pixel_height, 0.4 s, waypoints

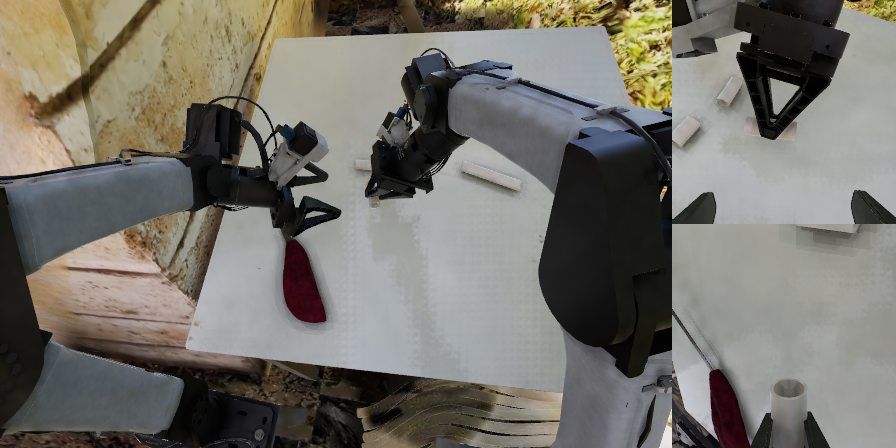R 22 484 328, -54 84 2, 84 54 3, 17. L -55 440 300, 85 50 17, 26 -11 -96, 80. Camera 550, -8 87 49, 100 9 0

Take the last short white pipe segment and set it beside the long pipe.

R411164092503537478483 L318185133508502517501
